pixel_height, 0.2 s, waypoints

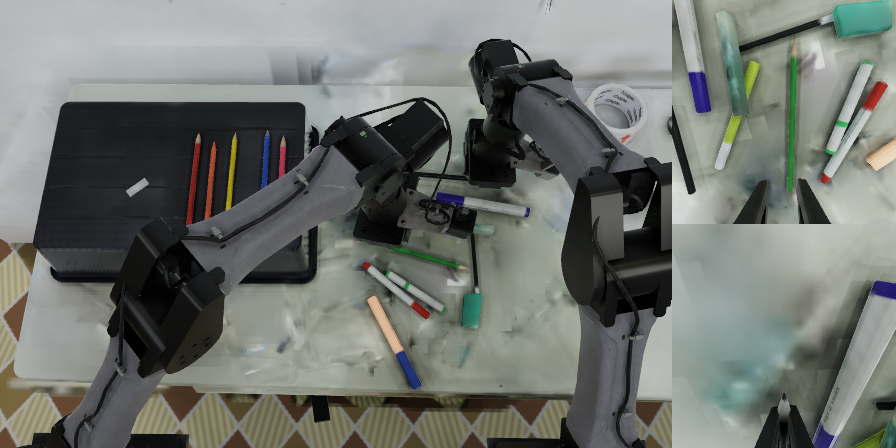R 215 854 413, -3 100 0, -6 -1 -100, 7. L 83 796 306, 28 96 0, -28 8 -96, 22. Camera 877, -1 93 37, 100 1 0

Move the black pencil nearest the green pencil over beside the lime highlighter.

R482182012498503496493 L409237062498508499501
